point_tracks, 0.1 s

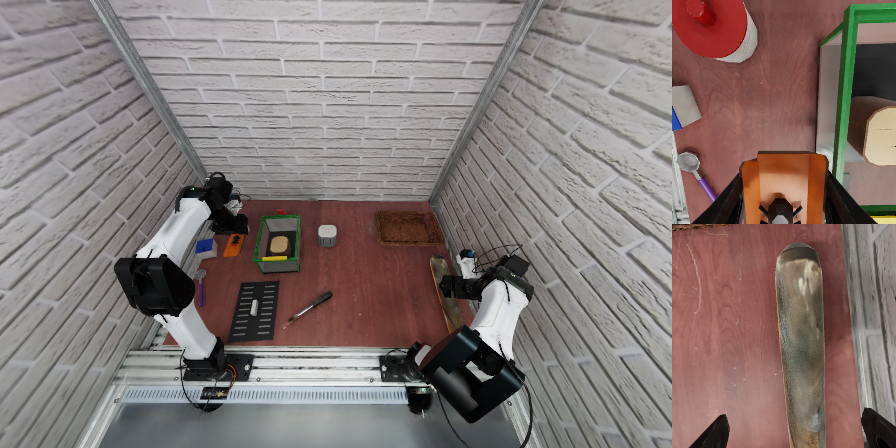R 406 212 693, 1 24 97, 100 6 -3, 94. L -372 32 784, -2 44 90, 100 -2 3, 55. Camera 810, 1 -62 -78
0: (480.1, 289.0, 0.577)
1: (439.2, 285.7, 0.695)
2: (473.6, 287.9, 0.692)
10: (223.6, 217.8, 0.676)
11: (248.4, 232.2, 0.785)
12: (228.4, 232.6, 0.782)

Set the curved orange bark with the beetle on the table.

0: (480.1, 289.0, 0.577)
1: (439.3, 285.6, 0.695)
2: (473.6, 287.9, 0.691)
10: (212.5, 219.5, 0.661)
11: (238.9, 233.0, 0.772)
12: (220.0, 233.1, 0.770)
